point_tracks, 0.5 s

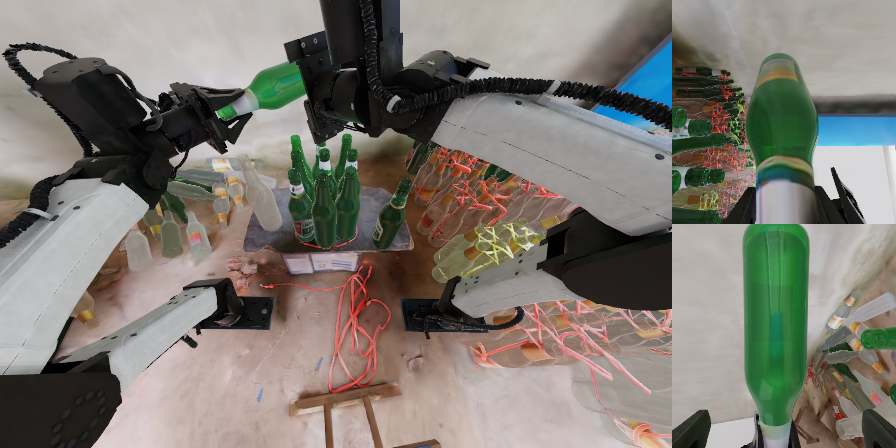R -60 -245 352, -54 -50 67, 23 68 70, 93. L -182 -230 362, 66 -63 40, 0 -54 -84, 35. Camera 784, 0 -56 -83
0: (339.9, 96.4, 0.271)
1: (292.4, 53.7, 0.312)
2: (313.5, 124.9, 0.391)
10: (179.5, 131.3, 0.314)
11: (235.2, 87.9, 0.339)
12: (247.4, 118.7, 0.385)

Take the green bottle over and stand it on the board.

0: (337.8, 94.9, 0.271)
1: (291.6, 51.0, 0.312)
2: (312.5, 123.4, 0.391)
10: (184.8, 131.2, 0.321)
11: (243.7, 99.9, 0.361)
12: (247.9, 110.9, 0.377)
